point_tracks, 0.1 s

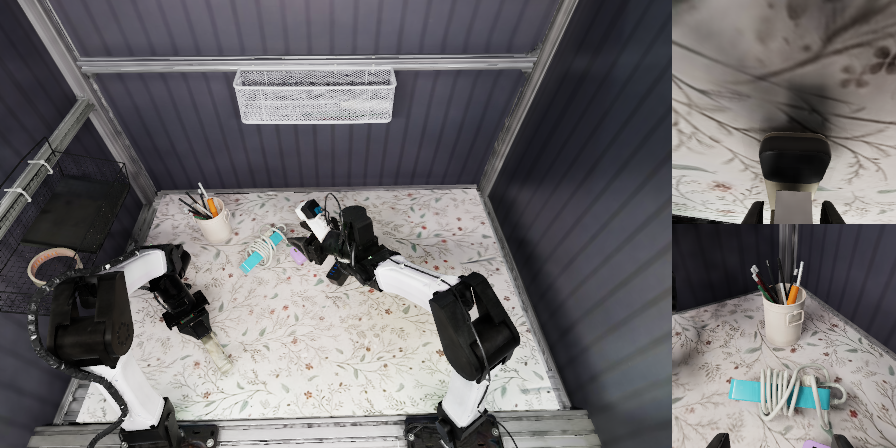R -91 22 859, -84 -20 51, 49 -68 54, 51. L -337 270 893, 28 81 52, 76 -52 40, 29. Camera 904, 0 -62 -78
0: (340.4, 244.9, 0.798)
1: (290.4, 243.7, 0.840)
2: (306.5, 223.3, 0.878)
10: (177.5, 297.8, 0.830)
11: (210.8, 324.9, 0.903)
12: (193.0, 337.4, 0.883)

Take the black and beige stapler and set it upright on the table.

0: (340.2, 245.4, 0.800)
1: (290.7, 244.4, 0.843)
2: (306.5, 224.4, 0.881)
10: (177.4, 298.0, 0.831)
11: (205.1, 329.3, 0.896)
12: (197.8, 334.4, 0.888)
